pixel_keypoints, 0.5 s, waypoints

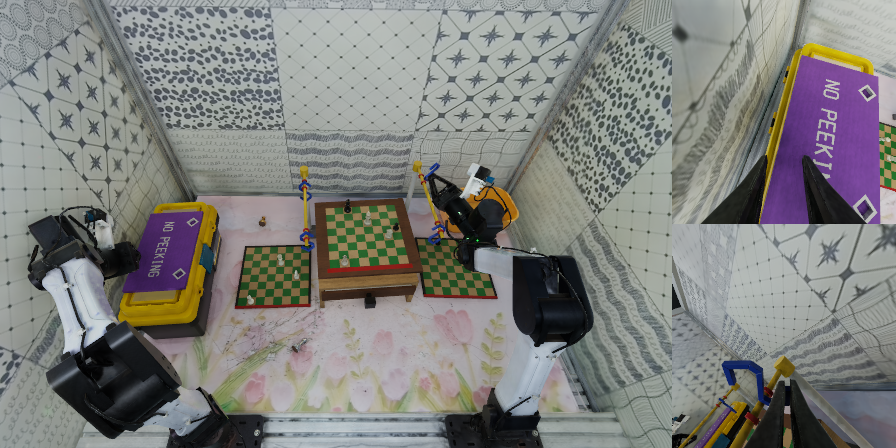R 257 -121 870, -48 -79 37, 54 7 84, 4. L -487 81 770, -12 0 99, 95 -28 12, 35. Camera 879, 1 -63 -78

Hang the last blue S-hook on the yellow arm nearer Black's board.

R622488512593435519596438511 L263560499306544500279555499
